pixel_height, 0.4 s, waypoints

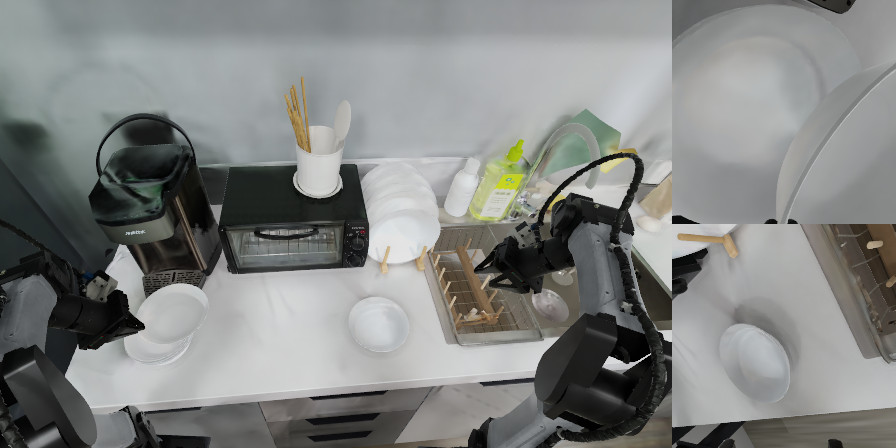R 332 595 414, -45 85 26, 76 52 -39, 42. L -378 679 331, 37 89 26, 77 -45 45, 5. Camera 813, 3 73 68, 100 -3 0

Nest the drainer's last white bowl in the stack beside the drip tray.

R487279211496499501501 L108325141500499490495
